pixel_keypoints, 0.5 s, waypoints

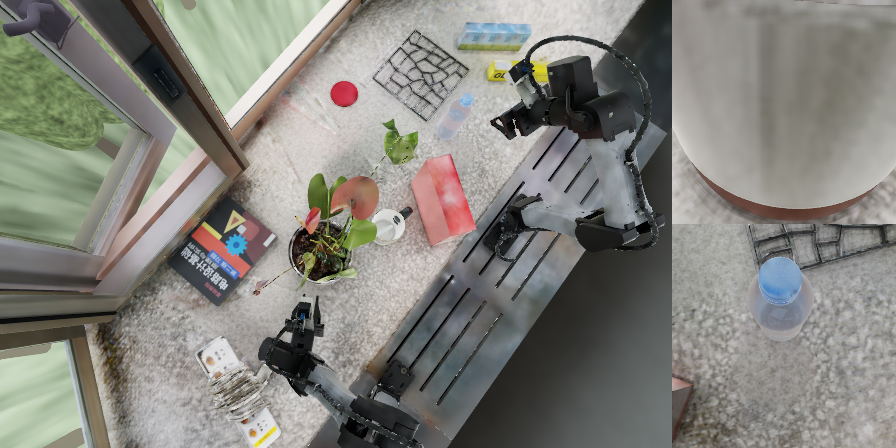R 410 -263 923, -29 -26 92, 82 -57 10, 92. L -69 206 1069, 14 -80 59, 99 13 -6, 33. Camera 1168, 0 -19 -98

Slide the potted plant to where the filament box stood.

R713333499653354497691313500 L471675504488614503472609501
